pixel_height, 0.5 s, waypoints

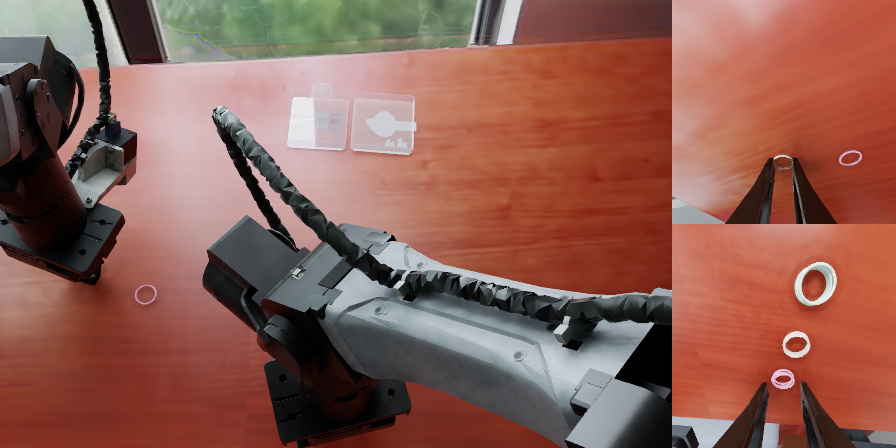R 1 681 202, 1 100 -1, 97 -1 25, 34. L -239 683 345, 0 100 -1, 93 0 -38, 20. Camera 696, 0 87 50, 100 0 0

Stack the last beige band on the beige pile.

R370397043500499500501 L093258050500500499497
